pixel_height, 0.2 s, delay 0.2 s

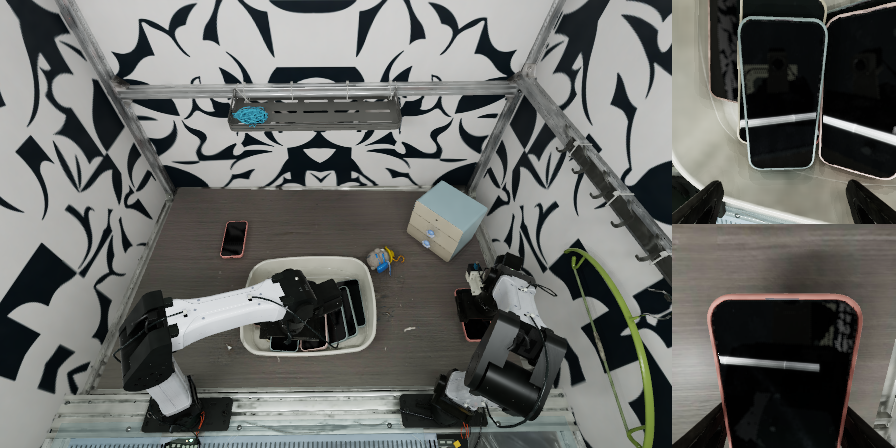R 382 831 354, 6 99 14, 100 -6 0, 74. L -115 778 289, -21 97 13, 98 21 3, 90. Camera 885, 0 78 63, 100 0 0

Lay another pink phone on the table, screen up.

R474314042503497500485 L285331108501499504501
